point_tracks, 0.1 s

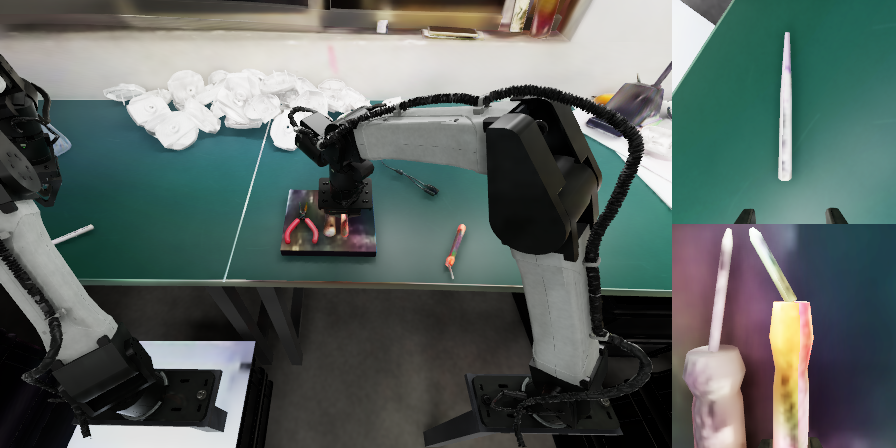R 18 -24 654, 1 41 91, 100 1 -1, 14. L -578 -55 605, -27 74 61, -57 -63 52, 32. Camera 547, -1 -63 -78
0: (345.6, 183.3, 0.545)
1: (336.4, 212.7, 0.654)
2: (352.4, 212.8, 0.654)
10: (24.5, 141.5, 0.531)
11: (45.2, 188.7, 0.618)
12: (47.1, 204.0, 0.591)

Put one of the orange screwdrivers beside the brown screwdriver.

0: (347.4, 188.1, 0.555)
1: (341.0, 216.3, 0.665)
2: (350.2, 216.3, 0.665)
10: (24.5, 141.4, 0.531)
11: (45.2, 188.9, 0.618)
12: (47.1, 203.9, 0.591)
